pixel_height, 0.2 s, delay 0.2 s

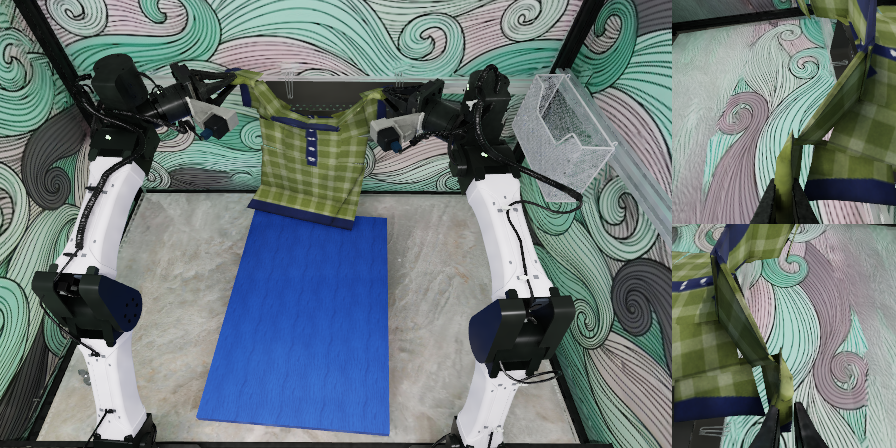R 100 386 631, -74 -1 67, -4 -100 -6, 11. L -190 373 656, 82 -8 56, 2 99 11, 11. Camera 885, 1 77 64, 100 -1 0

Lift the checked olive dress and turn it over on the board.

R396070549526500500489 L225062550520501498489
